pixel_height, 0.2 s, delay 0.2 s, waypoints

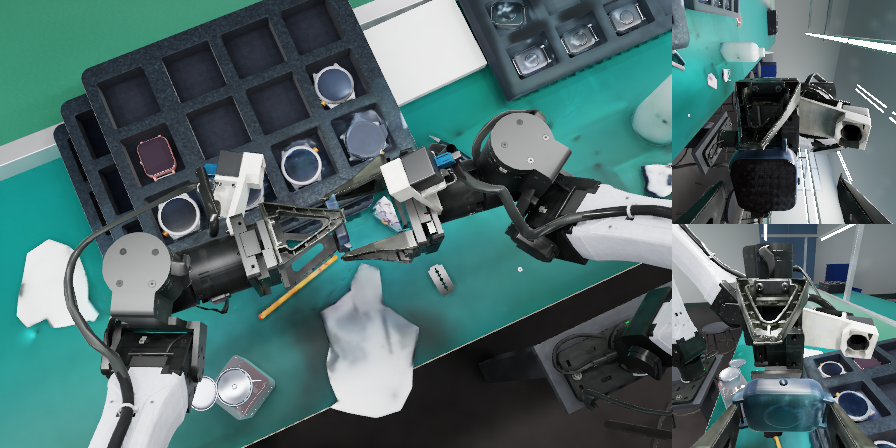R 9 623 174, -96 2 -29, -29 2 96, 60. L -6 607 161, 95 0 32, 0 -100 1, 78. Camera 851, 0 96 27, 100 0 0

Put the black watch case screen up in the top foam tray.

R344225228500500499495 L330229232497498500481
